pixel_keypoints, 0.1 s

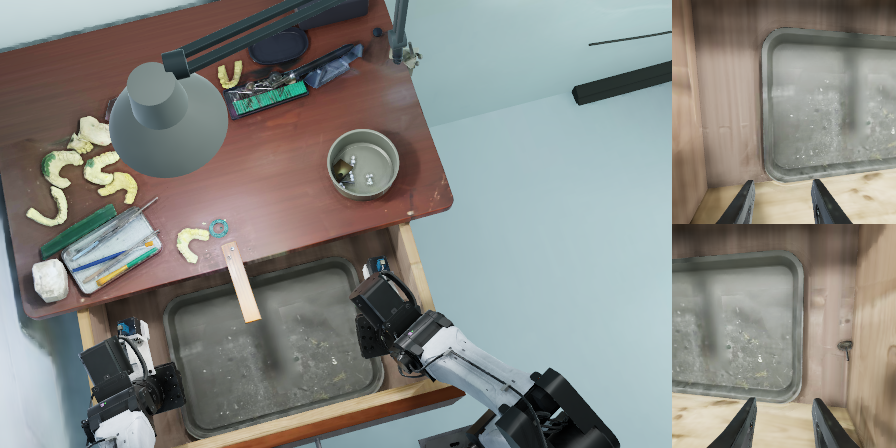R 66 166 1357, -22 3 97, 96 -17 23, 42. L -273 250 1331, 9 -3 100, 95 -28 -10, 42. Camera 1354, 0 -30 -95

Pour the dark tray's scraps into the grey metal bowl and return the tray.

R561661499520656499559644500 L305758499348722499309738499
